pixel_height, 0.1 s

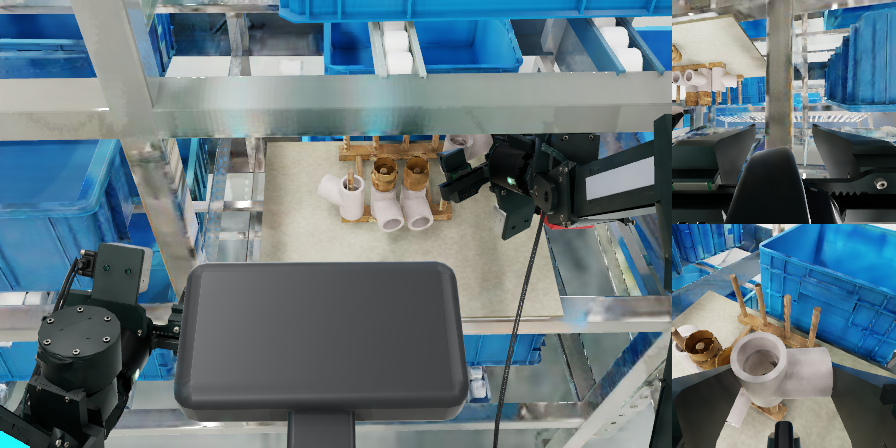R 162 692 571, -42 57 70, 86 0 51, 62. L -191 666 356, 14 43 89, -99 0 16, 64. Camera 799, 0 83 55, 100 0 0

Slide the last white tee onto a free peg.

R463151099500500500488 L156289133500500500499
